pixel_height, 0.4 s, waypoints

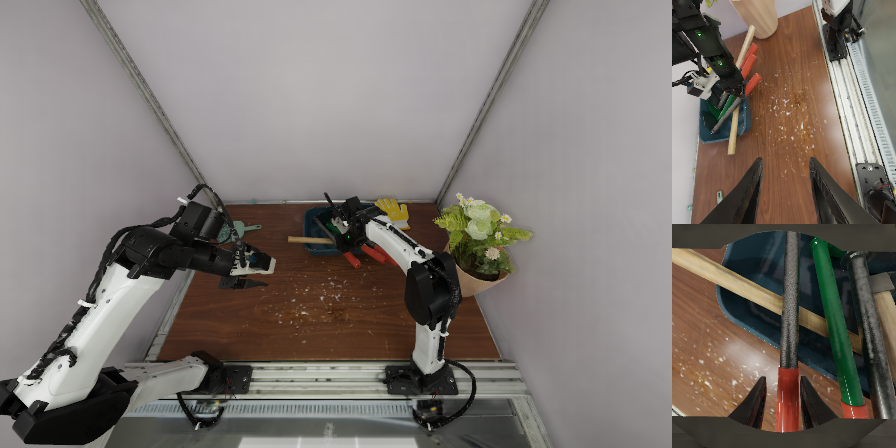R 19 674 451, -31 92 23, 84 16 51, 37. L -183 490 249, 64 76 13, -10 25 -96, 49. Camera 798, -1 77 64, 100 1 0

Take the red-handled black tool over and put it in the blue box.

R346244154497502499513 L265274308500501500501
